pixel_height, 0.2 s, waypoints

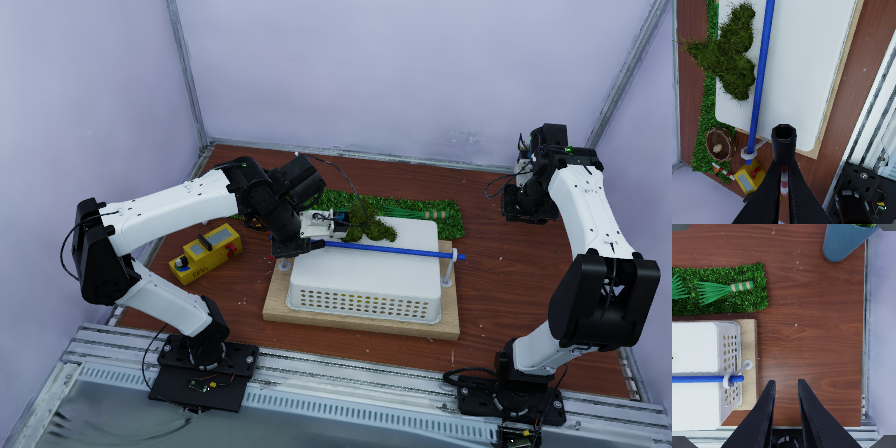R 384 657 684, 6 90 43, 99 0 -14, 26. L -56 682 618, 28 91 30, 8 29 -95, 9. Camera 882, 1 71 71, 100 -1 0

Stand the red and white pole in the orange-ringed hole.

R516217225500500500500 L293215221529497473491
